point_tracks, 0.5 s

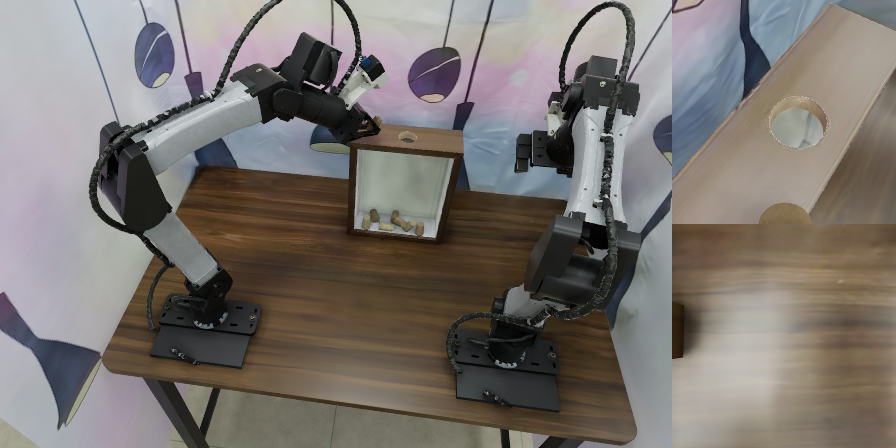R 383 -100 893, 5 28 96, 99 10 -8, 91. L 66 -182 910, 74 13 66, 43 65 -62, 19. Camera 860, 0 -68 -73
0: (571.3, 141.0, 0.778)
1: (513.2, 167.2, 0.898)
2: (575.2, 172.6, 0.889)
10: (322.7, 108.6, 0.831)
11: (376.4, 132.7, 0.898)
12: (366.5, 121.8, 0.922)

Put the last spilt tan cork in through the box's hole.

0: (571.3, 141.0, 0.778)
1: (513.1, 167.2, 0.898)
2: (575.3, 172.6, 0.889)
10: (330.4, 105.3, 0.827)
11: (383.9, 124.3, 0.895)
12: (379.0, 118.5, 0.907)
